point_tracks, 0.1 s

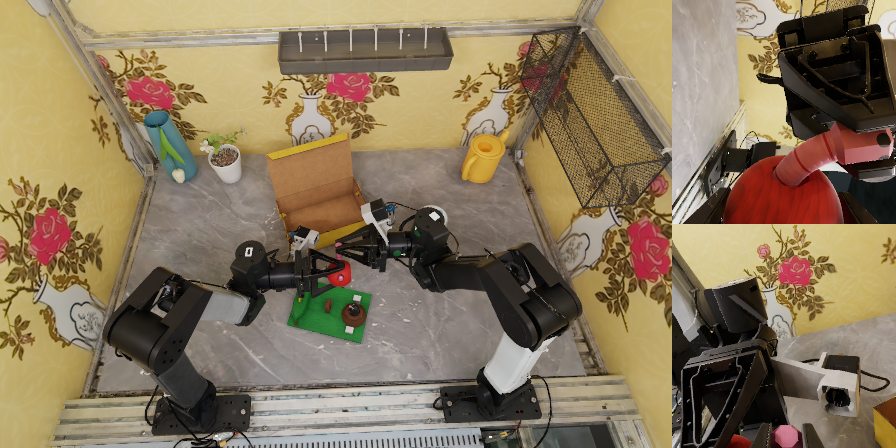R 12 48 823, -100 4 -1, -3 -66 75, 15. L 5 104 822, 100 -4 2, 0 -57 -82, 57. Camera 919, -2 -55 -84
0: (398.1, 244.3, 0.825)
1: (342.2, 252.3, 0.810)
2: (341.5, 240.7, 0.836)
10: (281.7, 275.4, 0.819)
11: (338.4, 264.2, 0.790)
12: (338.3, 281.2, 0.853)

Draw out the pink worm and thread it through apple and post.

0: (399.1, 242.4, 0.816)
1: (342.5, 248.7, 0.809)
2: (342.1, 240.6, 0.821)
10: (282.1, 275.8, 0.818)
11: (338.8, 266.0, 0.793)
12: (338.8, 280.6, 0.848)
